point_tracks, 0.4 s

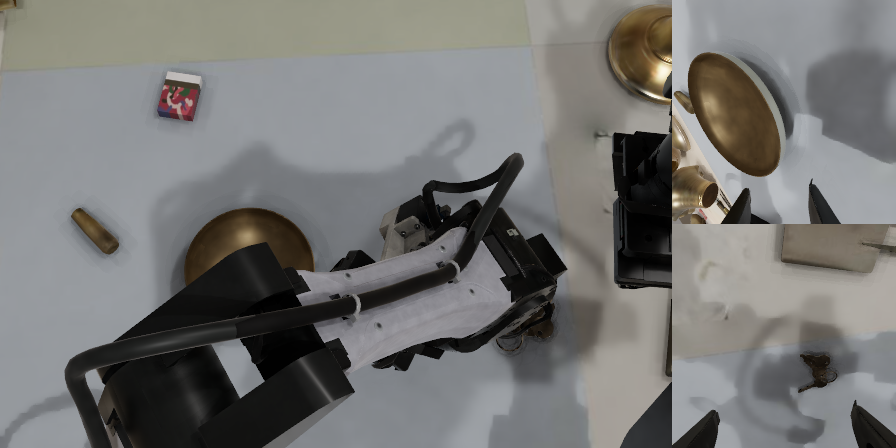R 257 7 756, -1 35 93, -9 93 -35, 86. L -11 80 806, -57 6 82, 70 56 44, 35. Camera 847, 0 -35 -94
0: (681.6, 177.0, 0.644)
1: (626.9, 177.6, 0.775)
2: (630.3, 290.0, 0.737)
10: (405.2, 312.6, 0.707)
11: (344.6, 324.1, 0.818)
12: (303.3, 293.9, 0.794)

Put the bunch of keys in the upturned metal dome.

0: (637.4, 215.7, 0.658)
1: (590.9, 210.0, 0.789)
2: (592.8, 322.7, 0.751)
10: (363.7, 267.5, 0.666)
11: (328.5, 295.0, 0.782)
12: (275.6, 270.0, 0.763)
